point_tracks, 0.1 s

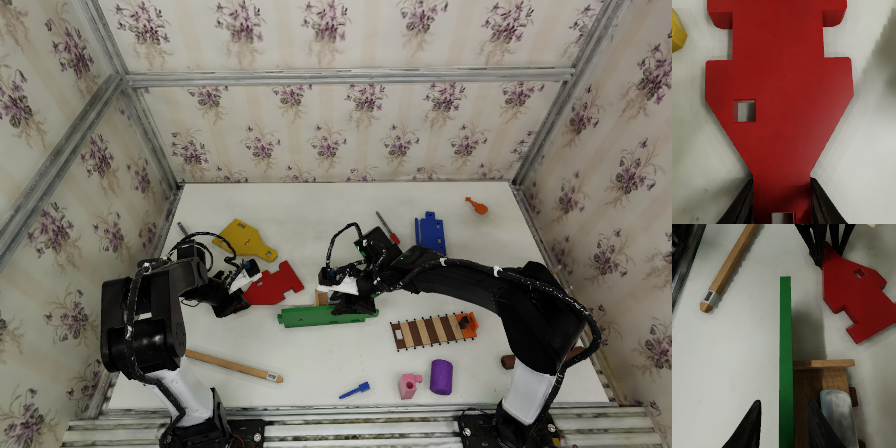R 0 188 857, -70 51 50, -8 -75 65, 32. L -244 197 955, 44 35 83, 53 65 -55, 38. Camera 875, 0 -64 -77
0: (374.5, 282.4, 0.797)
1: (336.9, 314.8, 0.840)
2: (335.1, 294.8, 0.874)
10: (209.1, 290.5, 0.856)
11: (246.7, 308.3, 0.939)
12: (238.2, 291.4, 0.971)

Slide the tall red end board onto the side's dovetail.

0: (374.5, 282.5, 0.796)
1: (336.9, 315.0, 0.839)
2: (335.1, 294.7, 0.874)
10: (208.3, 288.3, 0.851)
11: (245.0, 304.9, 0.938)
12: (238.2, 291.7, 0.963)
